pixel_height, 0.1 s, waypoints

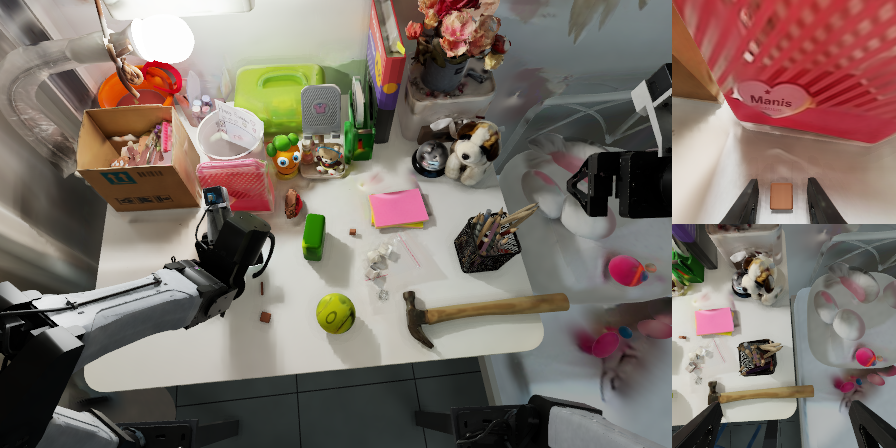R 339 412 240, -2 87 49, 100 0 4, 95. L -182 697 294, -17 68 72, 97 0 23, 36. Camera 721, 1 91 41, 100 -2 0

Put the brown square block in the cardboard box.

R615184309 L234235014497502501501
